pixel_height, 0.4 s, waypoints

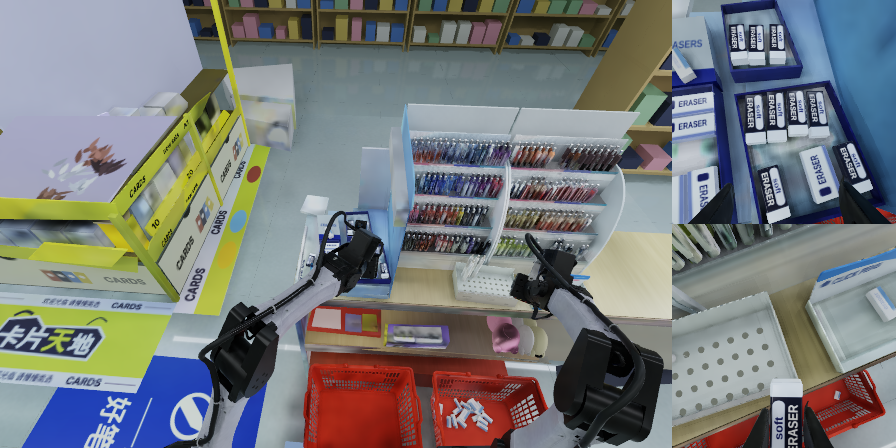R 528 789 468, 25 81 53, 89 2 -45, 20. L 69 740 540, 21 69 69, 97 -8 -22, 64. Camera 892, 0 74 68, 100 0 0

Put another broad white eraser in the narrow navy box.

R489291142510464497489 L367255172507553498506
